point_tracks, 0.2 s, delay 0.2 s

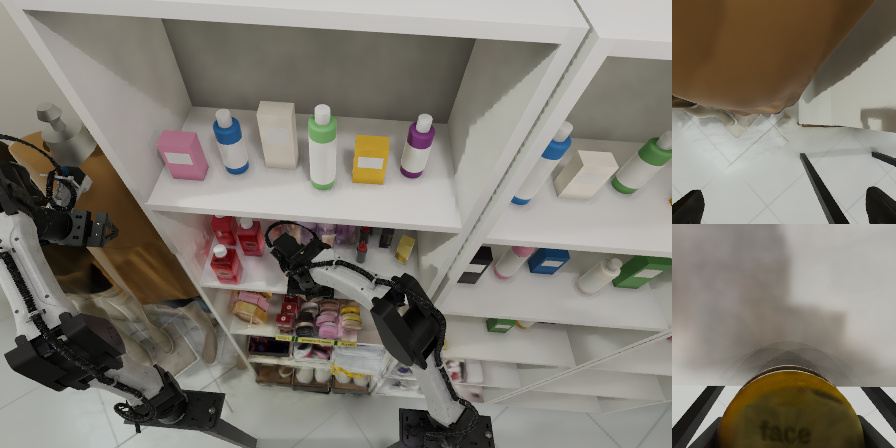R -62 175 982, -1 39 92, 100 7 -2, 70. L -508 13 770, 4 11 99, 100 7 -5, 94. Camera 1315, 2 -57 -82
0: (310.1, 278.5, 0.872)
1: (295.6, 289.0, 0.983)
2: (329.4, 291.5, 0.981)
10: (43.2, 223.7, 0.650)
11: (117.4, 232.4, 0.767)
12: (64.3, 228.4, 0.772)

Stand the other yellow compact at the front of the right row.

0: (311.0, 279.1, 0.872)
1: (297.7, 290.0, 0.984)
2: (330.5, 292.5, 0.980)
